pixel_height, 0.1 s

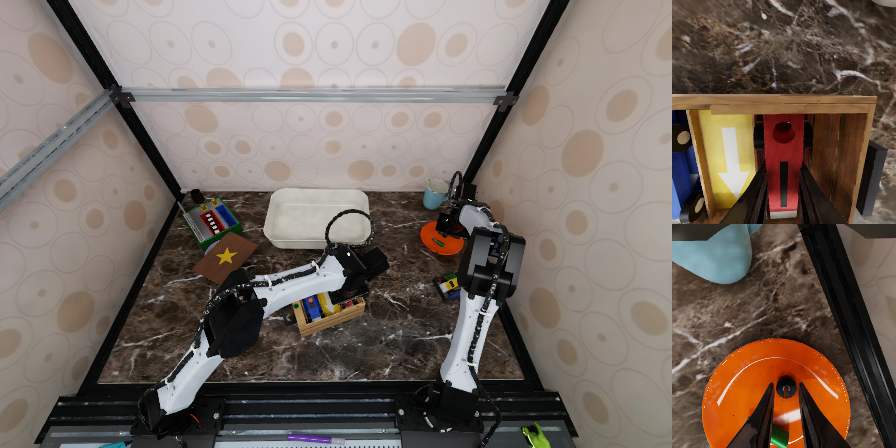R 407 766 598, 14 91 40, 94 0 -33, 26. L 31 746 353, -5 96 28, 94 -6 35, 26. Camera 795, 1 77 64, 100 -1 0

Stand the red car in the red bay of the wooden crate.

R447232030500500500474 L344292049500500500512
